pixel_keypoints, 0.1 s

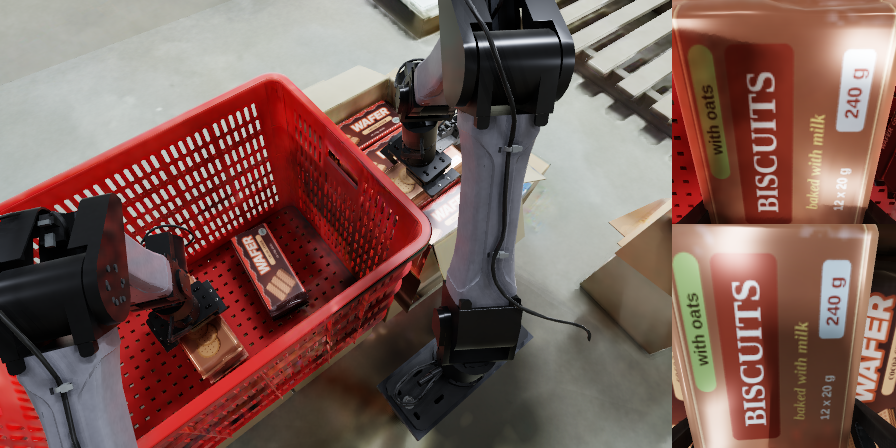R 162 -91 845, 17 39 91, 63 67 -40, 92. L -269 185 818, -9 40 91, 77 -55 32, 76. Camera 911, 0 -50 -87

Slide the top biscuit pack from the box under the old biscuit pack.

R583381500564406499602456502 L344623500380622499338668501
